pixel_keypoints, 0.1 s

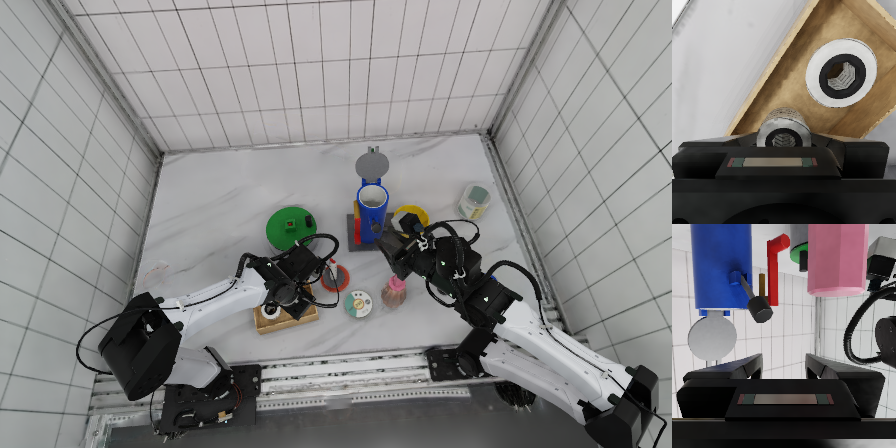R 108 28 779, -66 -46 59, -72 61 -33, 41. L -97 199 912, 14 38 91, -76 -55 34, 50. Camera 933, -2 -50 -86

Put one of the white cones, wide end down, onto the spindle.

R596564500563501509534544485 L449600490453604490470626492
